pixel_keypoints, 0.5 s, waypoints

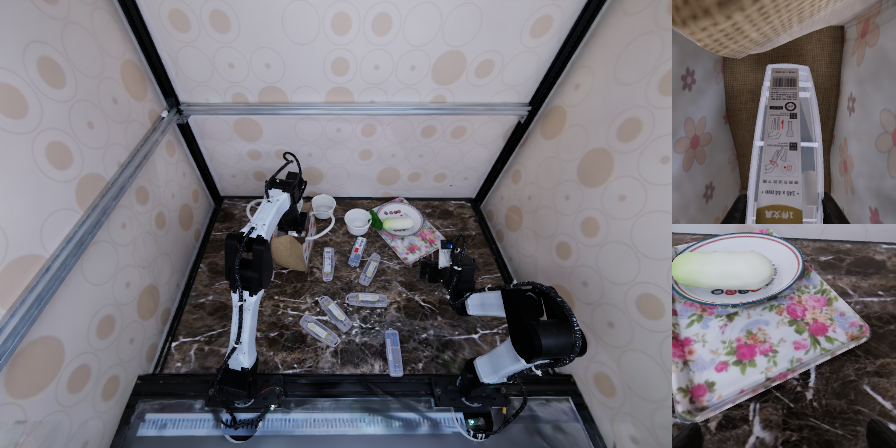R 342 127 967, -6 -35 93, 100 -5 4, 95. L -148 28 986, 0 51 86, 99 12 -7, 37. Camera 892, 1 -64 -77

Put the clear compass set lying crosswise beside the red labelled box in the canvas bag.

R613582500 L454484501468514500449510501
